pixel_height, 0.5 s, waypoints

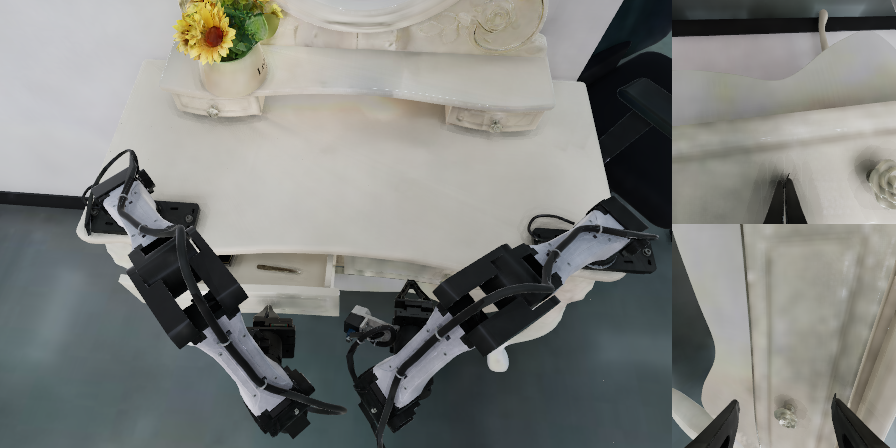R 124 830 291, 9 40 91, 2 -91 40, 64. L -139 847 272, -9 57 81, -99 -12 -2, 0. Camera 908, -1 88 48, 100 1 0

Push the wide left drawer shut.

R409299078500500500501 L277272069515515506500
